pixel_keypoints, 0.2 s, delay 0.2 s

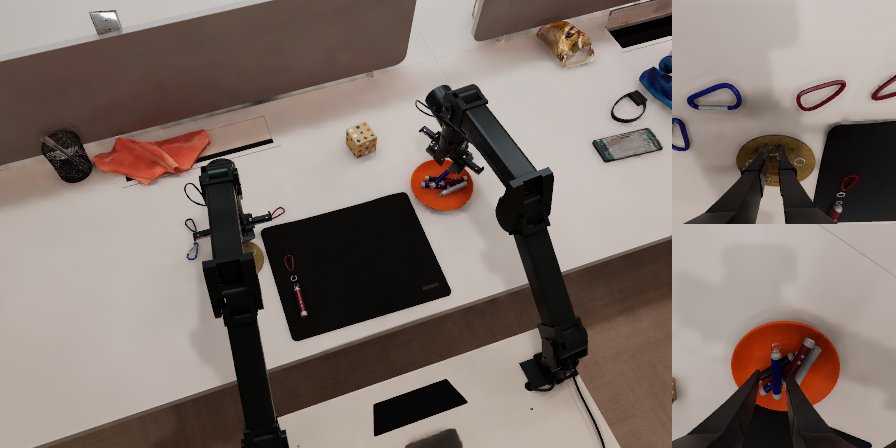R 264 -135 1476, 5 43 90, 71 62 -34, 25. L -223 47 1407, 0 53 85, 96 -25 16, 12. Camera 1246, 0 -52 -86

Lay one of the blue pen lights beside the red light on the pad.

R615380512603413510615427512 L426496475435537476427541478
